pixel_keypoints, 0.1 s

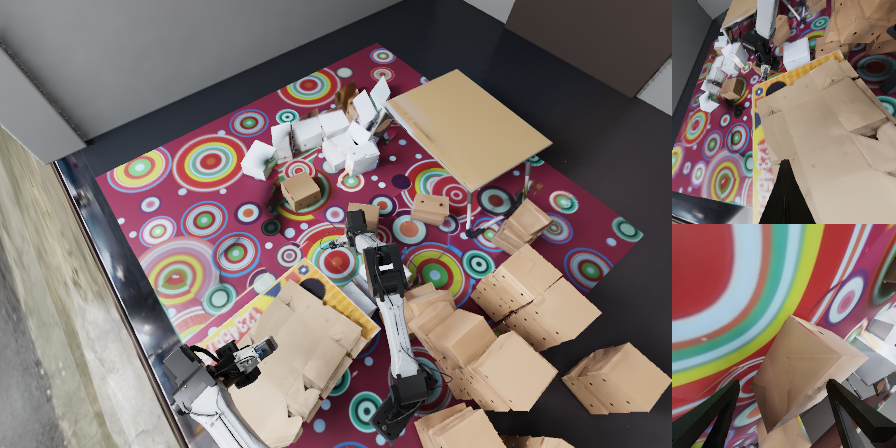R 89 41 1374, 6 -5 100, -35 -94 -3, 91. L -190 300 858, 43 -21 88, 54 84 -6, 0. Camera 1260, 0 -51 -86

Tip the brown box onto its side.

R521510485525521489517485484 L389724500425687500421676500
